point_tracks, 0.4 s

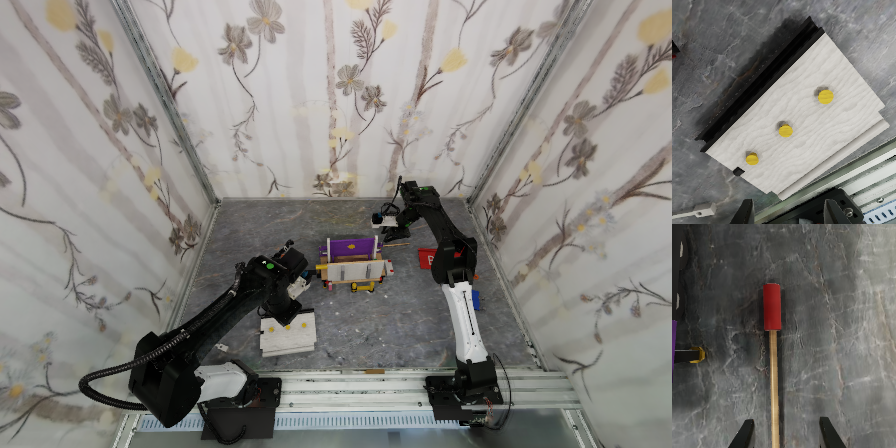R 189 45 1042, -49 57 66, -13 -79 60, 35. L -146 258 771, 0 64 77, 80 47 -38, 39. Camera 893, 1 -64 -77
0: (406.4, 217.4, 0.963)
1: (387.3, 241.9, 1.026)
2: (383.9, 230.1, 1.059)
10: (277.3, 297.2, 0.679)
11: (291.8, 322.1, 0.760)
12: (276.6, 309.6, 0.783)

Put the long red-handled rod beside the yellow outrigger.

0: (405.4, 219.9, 0.971)
1: (385.8, 244.8, 1.027)
2: (382.1, 233.1, 1.062)
10: (277.3, 297.2, 0.679)
11: (292.0, 322.2, 0.760)
12: (276.5, 309.5, 0.783)
